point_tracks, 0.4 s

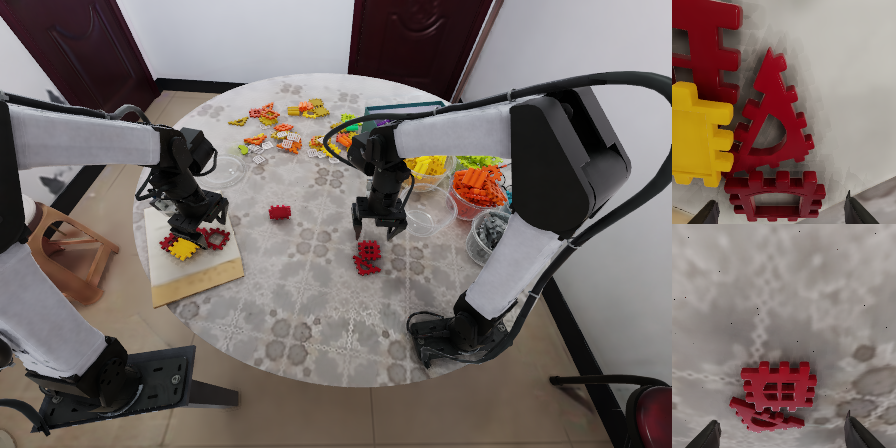R 88 27 621, -8 72 69, 100 2 8, 70. L -288 21 614, 3 60 80, 31 -76 57, 69. Camera 563, 8 -58 -81
0: (383.4, 194.9, 0.538)
1: (354.4, 234.9, 0.618)
2: (391.9, 235.7, 0.625)
10: (188.1, 197.6, 0.518)
11: (223.0, 218.4, 0.639)
12: (200.9, 248.5, 0.588)

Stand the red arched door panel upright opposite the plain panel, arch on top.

0: (383.4, 194.9, 0.538)
1: (354.5, 234.9, 0.618)
2: (391.9, 235.7, 0.625)
10: (188.5, 200.5, 0.522)
11: (222.8, 221.2, 0.643)
12: (200.4, 250.9, 0.591)
